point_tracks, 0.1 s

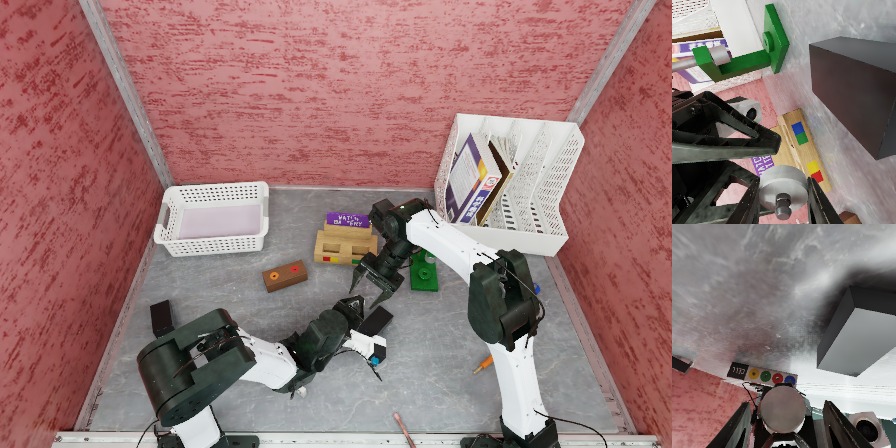R 64 169 885, -49 78 40, 78 59 -20, 56. L 46 186 878, 48 -39 78, -40 70 59, 33. Camera 884, 2 -64 -77
0: (391.2, 258.1, 0.837)
1: (350.4, 286.2, 0.892)
2: (376.4, 306.7, 0.877)
10: (330.2, 337.1, 0.784)
11: (350.9, 311.0, 0.894)
12: (360.8, 297.9, 0.862)

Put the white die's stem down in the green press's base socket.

0: (389.3, 260.4, 0.838)
1: (348.0, 287.5, 0.894)
2: (373.7, 308.3, 0.880)
10: (330.2, 337.1, 0.784)
11: (353.9, 307.1, 0.884)
12: (357.6, 302.2, 0.872)
